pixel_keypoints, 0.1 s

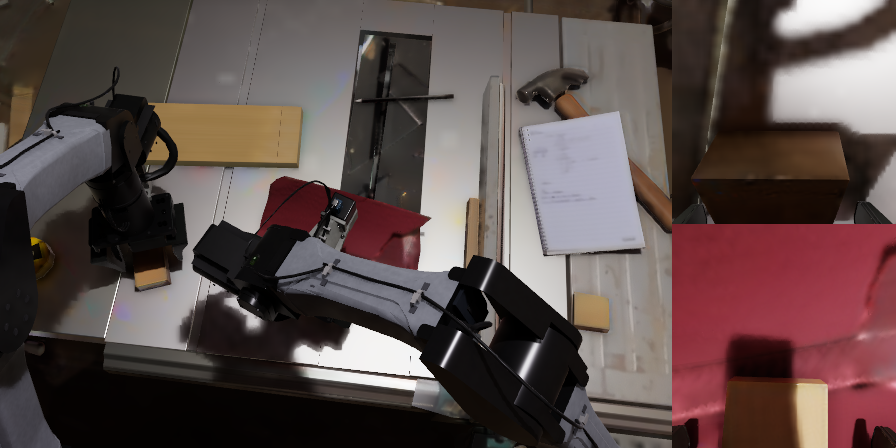R -16 67 866, 25 -4 97, 88 43 -21, 92. L -255 46 890, 4 60 80, 97 -20 10, 76. Camera 849, 0 -40 -92

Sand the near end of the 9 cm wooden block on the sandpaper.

R462589501454545501526601501 L291469506349541504283561505
